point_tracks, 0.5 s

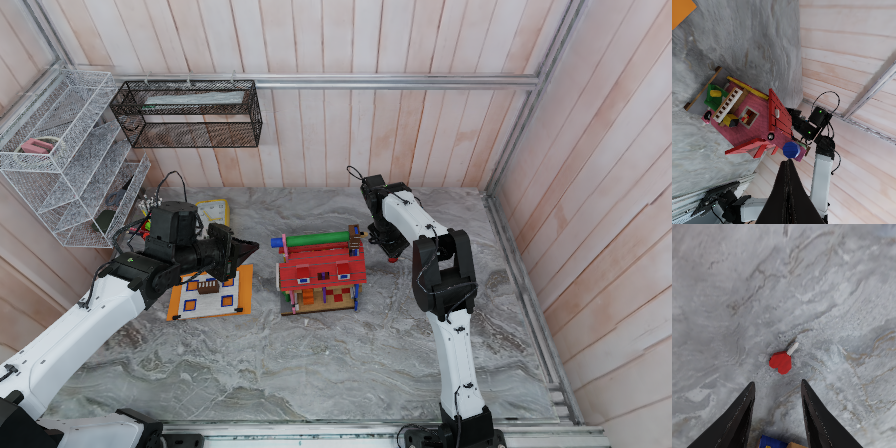R 151 67 1012, 22 51 83, 52 66 -54, 44. L -176 47 774, 62 -9 78, 19 -95 -26, 3. Camera 877, 0 -64 -77
0: (386.6, 226.7, 0.912)
1: (384.5, 240.5, 1.029)
2: (398.6, 257.1, 0.995)
10: (199.8, 255.6, 0.680)
11: (252.6, 241.2, 0.771)
12: (251.1, 251.4, 0.777)

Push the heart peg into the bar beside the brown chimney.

0: (386.7, 233.1, 0.936)
1: (384.5, 245.5, 1.054)
2: (398.3, 262.0, 1.019)
10: (199.8, 255.7, 0.680)
11: (252.5, 241.4, 0.771)
12: (251.1, 251.6, 0.777)
